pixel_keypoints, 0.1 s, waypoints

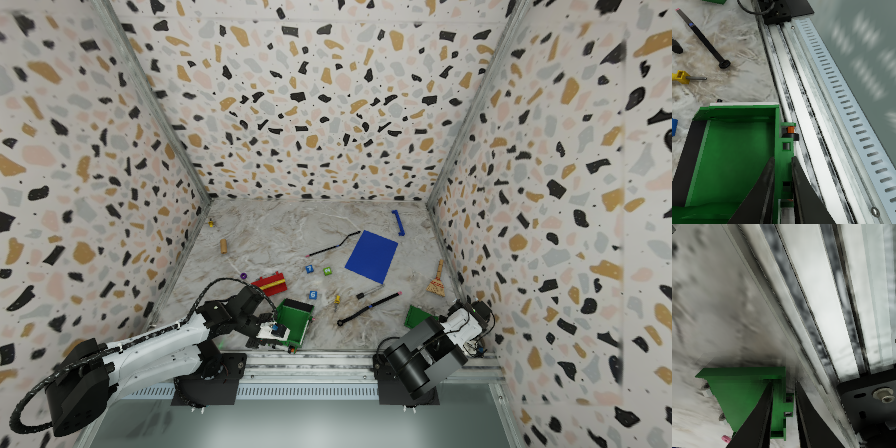R 345 395 801, 0 59 80, -46 71 -53, 23. L -178 370 747, 66 60 44, -25 74 -63, 18. Camera 872, 4 -64 -76

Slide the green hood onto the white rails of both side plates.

R614661501601665498599679505 L414650501443679509446669494
